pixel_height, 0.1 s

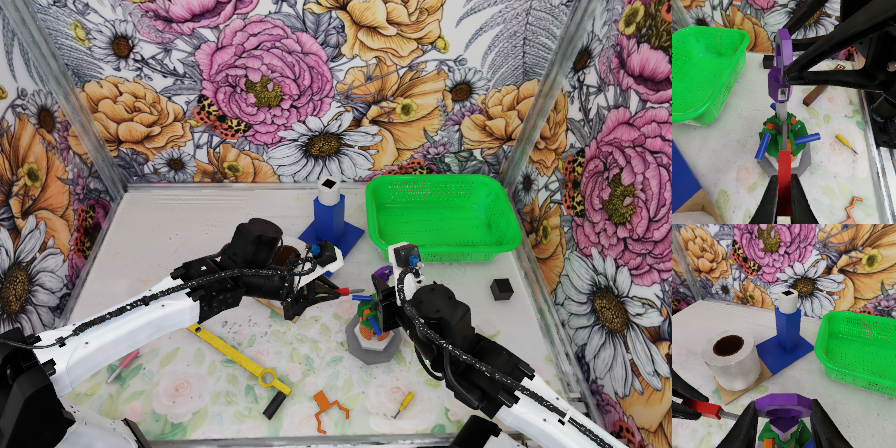R 91 609 397, -35 29 89, 93 2 36, 38. L -3 647 388, 85 51 15, 18 0 -98, 8. Camera 876, 0 76 65, 100 0 0

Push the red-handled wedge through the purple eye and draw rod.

R388274281499499499462 L333292229500500500492
